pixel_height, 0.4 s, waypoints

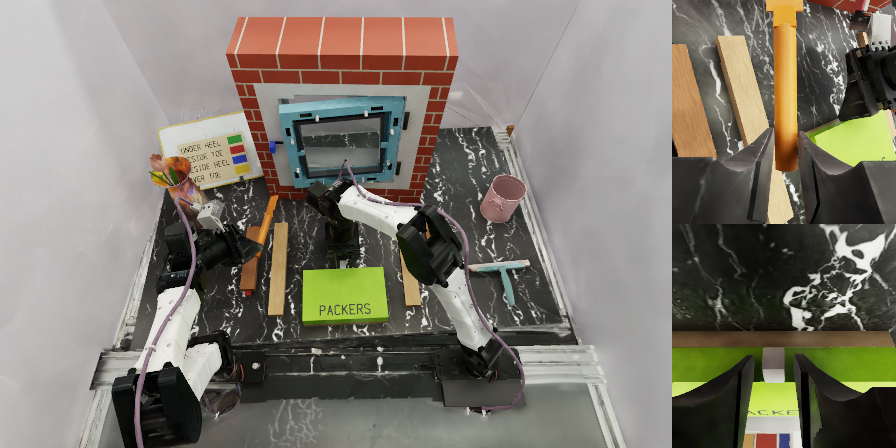R -13 920 436, 1 100 -9, 100 0 3, 33. L -233 819 443, 53 43 73, 79 -56 -24, 18. Camera 964, -3 85 52, 100 4 0

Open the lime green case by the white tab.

R343262073502500501467 L254245144500500500482
